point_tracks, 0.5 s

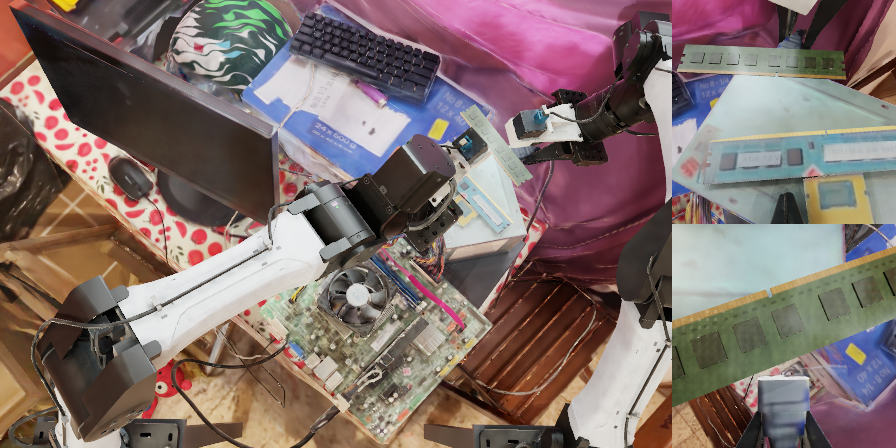R 278 -103 829, -53 30 79, -19 -95 24, 22. L 142 -40 764, 59 -18 79, 58 77 -26, 0. Camera 1207, 0 -31 -95
0: (605.3, 114.0, 0.734)
1: (534.0, 165.5, 0.825)
2: (526.1, 138.6, 0.834)
10: (397.6, 208.4, 0.669)
11: (448.4, 199.6, 0.761)
12: (438.8, 188.1, 0.766)

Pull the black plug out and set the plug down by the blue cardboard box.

0: (615.5, 112.8, 0.734)
1: (542.1, 157.9, 0.828)
2: (538.3, 145.0, 0.833)
10: (392.5, 215.7, 0.686)
11: (437.1, 211.9, 0.784)
12: (427.9, 200.7, 0.789)
